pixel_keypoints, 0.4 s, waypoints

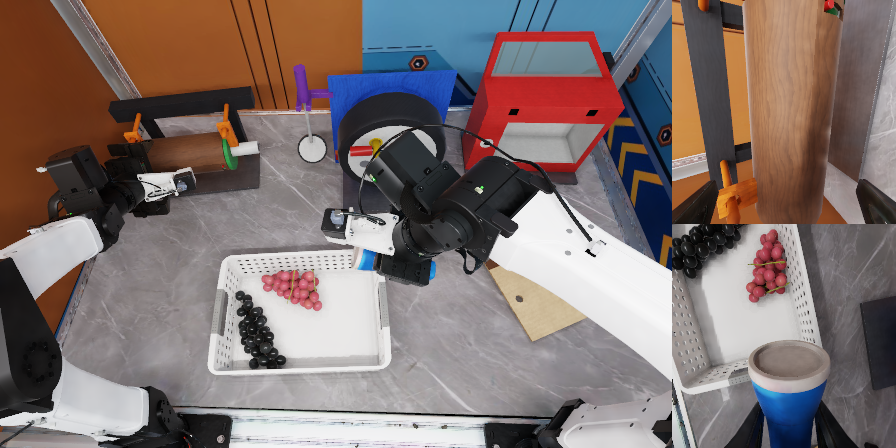R 73 51 573, -26 31 91, 21 -91 37, 37. L -354 -111 758, 12 -51 85, 11 86 50, 98. Camera 720, -6 -50 -86

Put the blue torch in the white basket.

R588520491548567502550547479 L286457500332458502311371498
